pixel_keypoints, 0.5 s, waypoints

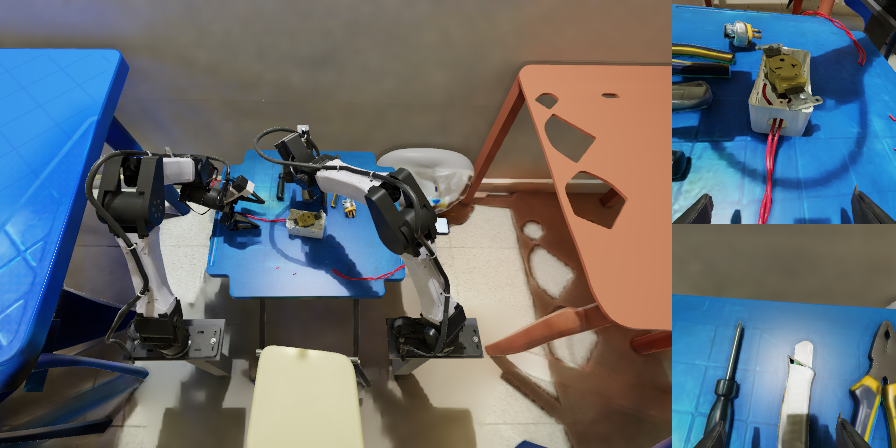R -96 -162 1026, -14 -27 95, 99 -5 13, 61. L -215 -30 989, 89 32 33, -8 81 -58, 79. Camera 906, 2 -49 -87

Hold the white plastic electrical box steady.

R493431467461443451482422468 L395467529432514523442466519
